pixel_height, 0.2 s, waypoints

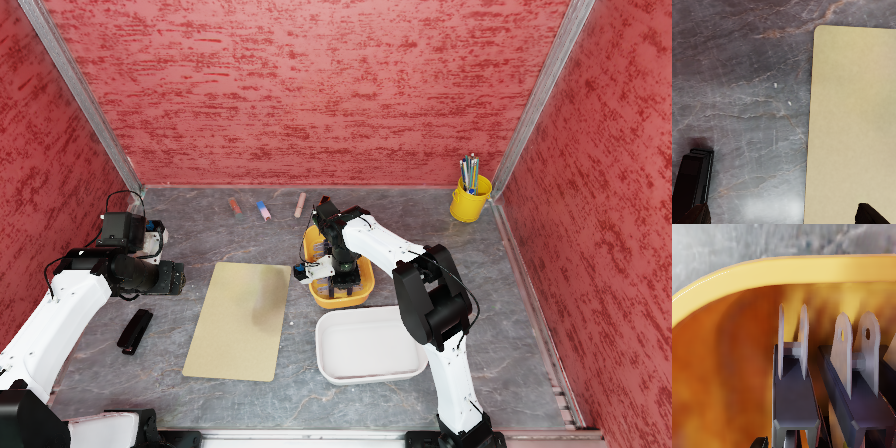R 18 826 488, -4 100 5, -16 -5 99, 18. L -368 718 426, 1 91 42, 100 0 -1, 69. Camera 888, 0 77 63, 100 0 0

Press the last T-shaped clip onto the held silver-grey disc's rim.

R341278080500500500499 L165281171500500500501
